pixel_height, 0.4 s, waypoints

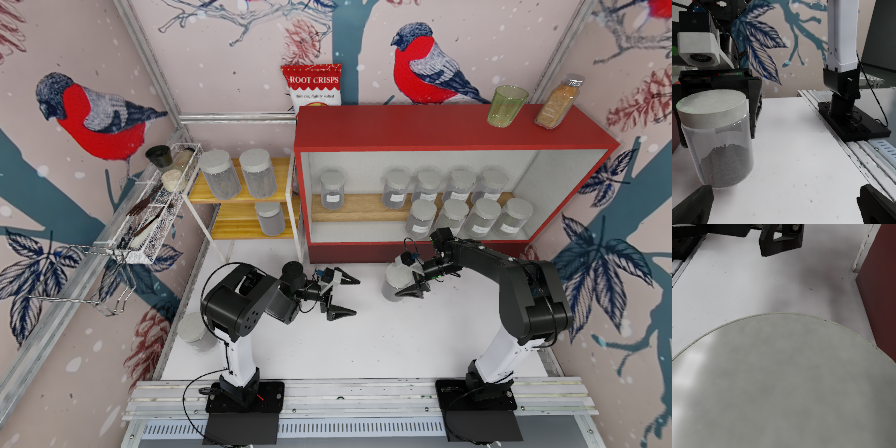R 185 765 414, -85 52 -7, -7 1 100, 80. L 51 731 348, 99 0 -16, -16 -2 -99, 91. Camera 883, 0 76 65, 100 0 0

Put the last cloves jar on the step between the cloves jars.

R391250195503562502494 L354296152500500500501
